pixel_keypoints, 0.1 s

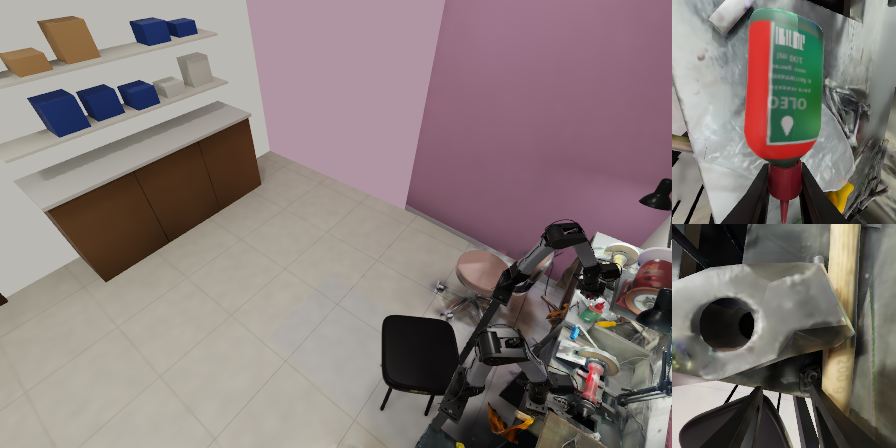R 752 696 1200, 29 81 51, -46 58 -67, 48. L 1238 356 1549, 44 73 52, 66 13 -74, 26. Camera 1348, 0 -73 -68

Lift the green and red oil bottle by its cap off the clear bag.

R700750500699761503698791497 L753585499757610503750607496
